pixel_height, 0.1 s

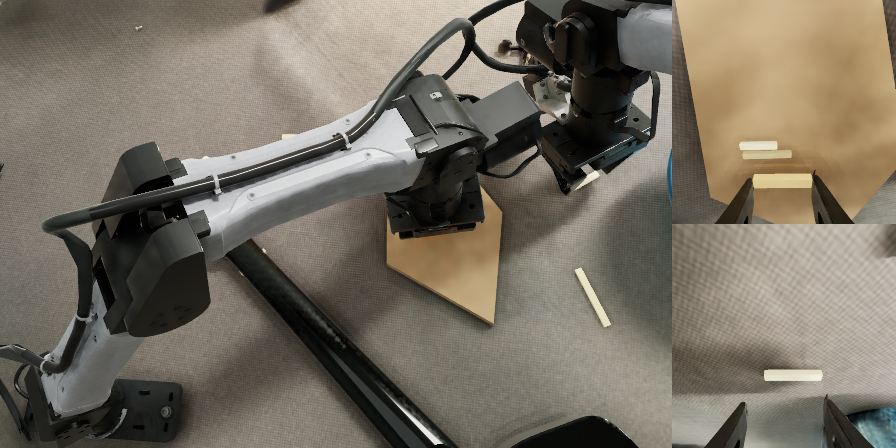R 195 670 282, 10 97 -20, 89 1 45, 51. L 10 669 228, 0 100 0, 100 0 9, 38. Camera 706, -15 93 33, 99 16 0

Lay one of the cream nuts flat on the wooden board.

R586175036500500500501 L428225032499499503493
